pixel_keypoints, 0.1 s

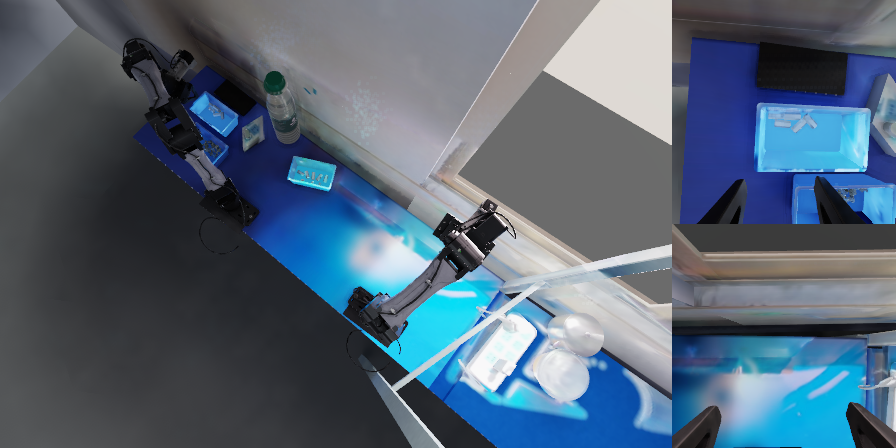R 335 28 1070, 28 -15 95, 81 57 -15, 92. L -486 -435 1340, 31 -5 95, 82 52 -24, 51. Camera 1348, 0 -24 -97

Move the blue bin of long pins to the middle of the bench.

L325297530358316526346303525
